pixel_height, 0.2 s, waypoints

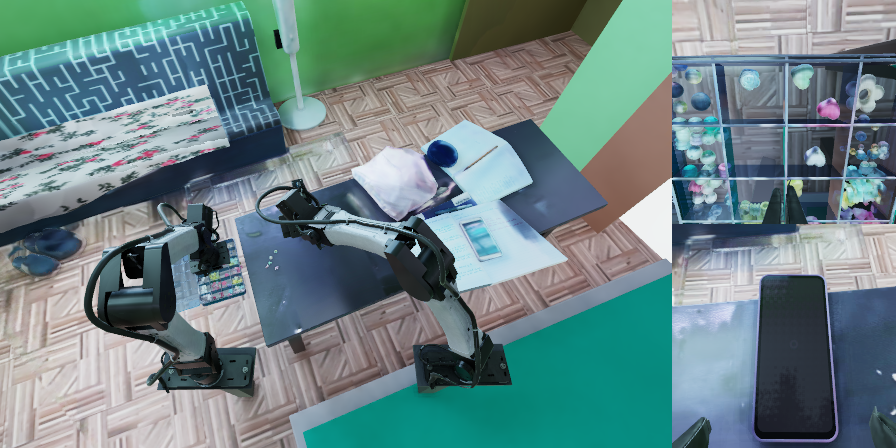R -97 860 536, -20 74 64, 96 0 30, 92. L -345 928 417, -6 99 15, 95 1 32, 2. Camera 926, 0 86 51, 100 0 0

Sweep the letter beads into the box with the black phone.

R303215049501501501500 L221264001500502500498
